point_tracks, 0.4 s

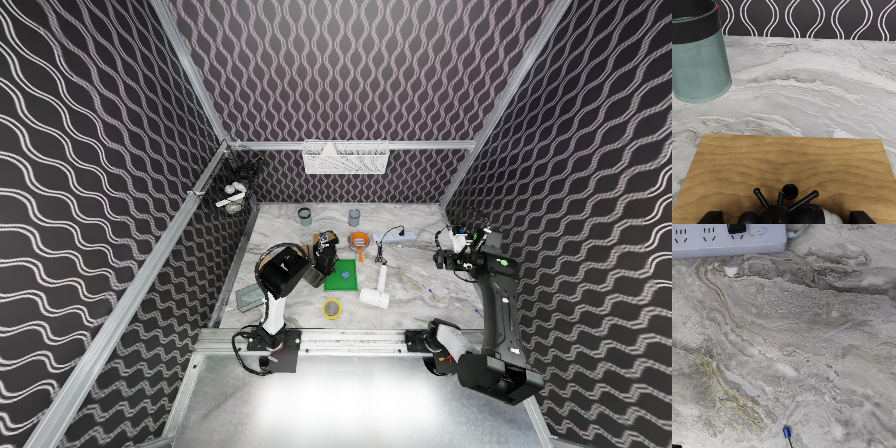R 417 126 739, 1 7 100, 100 0 -1, 93. L -58 95 983, -6 -55 83, 100 -6 4, 58. Camera 887, -1 -63 -78
0: (469.1, 261.8, 0.619)
1: (432.7, 257.7, 0.740)
2: (463.2, 257.9, 0.738)
10: (324.7, 260.1, 0.883)
11: (332.1, 242.6, 0.984)
12: (316.4, 243.6, 0.981)

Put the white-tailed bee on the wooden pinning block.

0: (469.0, 261.8, 0.619)
1: (432.6, 257.7, 0.740)
2: (463.2, 257.9, 0.738)
10: (324.7, 259.4, 0.885)
11: (332.2, 242.0, 0.986)
12: (316.6, 242.9, 0.983)
